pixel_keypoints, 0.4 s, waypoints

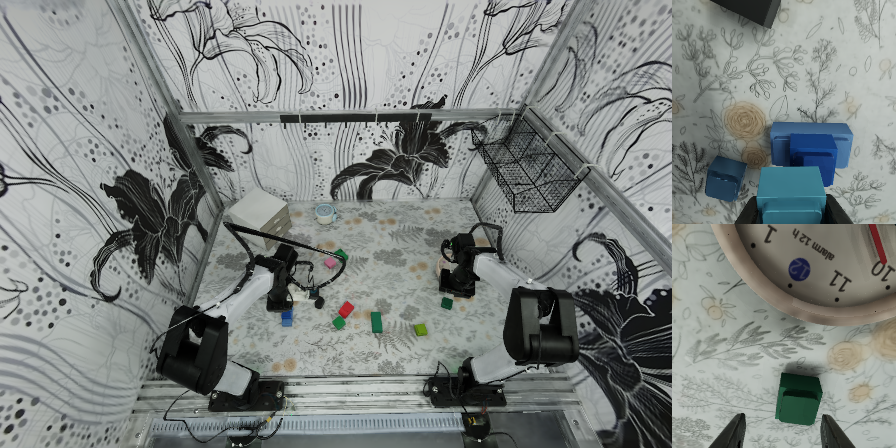R 374 225 903, 0 58 81, 96 23 -17, 47. L -164 253 864, 2 59 80, 3 80 -59, 31. Camera 906, -1 -64 -77

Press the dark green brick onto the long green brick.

R626585502602607497625617492 L441600498447630503447622483
